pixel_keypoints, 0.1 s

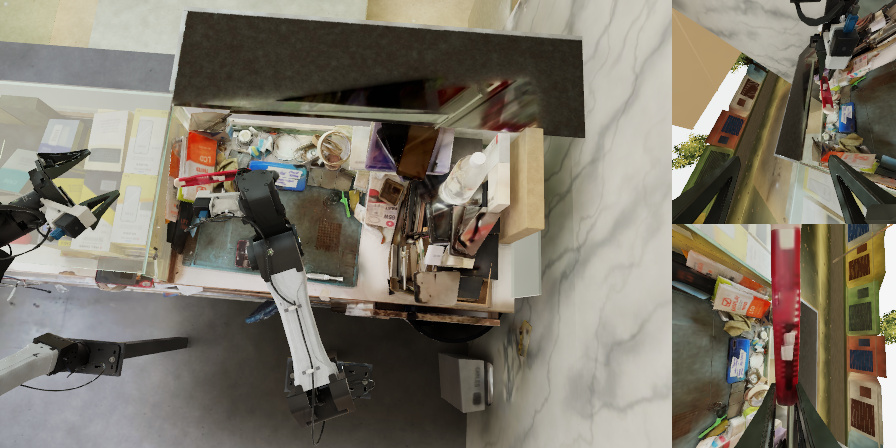R -185 -95 912, -43 -57 70, 1 -78 -62, 20. L -418 -85 803, 78 -53 32, 19 69 70, 92. Camera 1186, 0 -21 -98

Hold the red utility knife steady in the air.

R421471455398416438396405447 L211477508293460505262392495
